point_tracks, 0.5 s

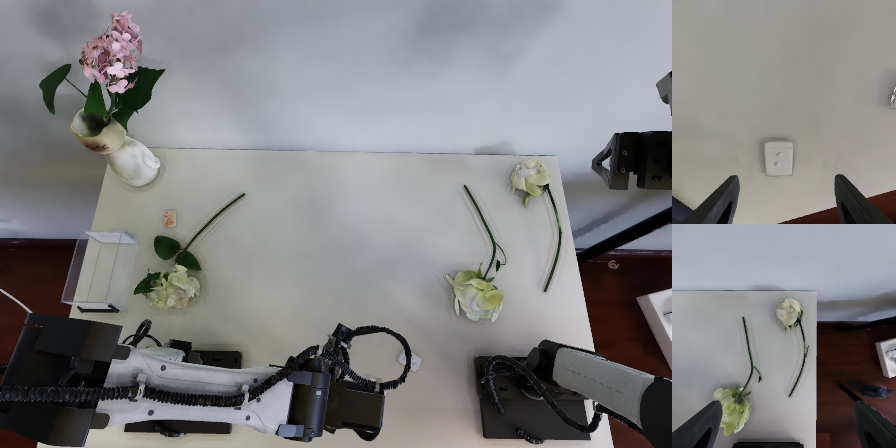R 404 -81 542, 0 -12 99, 100 2 0, 94. L -38 288 687, 0 35 94, 88 45 -17, 69. Camera 786, 1 -35 -94
0: (719.4, 160.6, 0.422)
1: (593.1, 163.1, 0.542)
2: (677.8, 164.6, 0.541)
10: (309.2, 395.3, 0.575)
11: (336.5, 405.8, 0.679)
12: (291.2, 378.9, 0.694)

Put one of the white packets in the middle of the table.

10: (307.8, 394.8, 0.575)
11: (333.8, 404.9, 0.681)
12: (289.2, 378.5, 0.694)
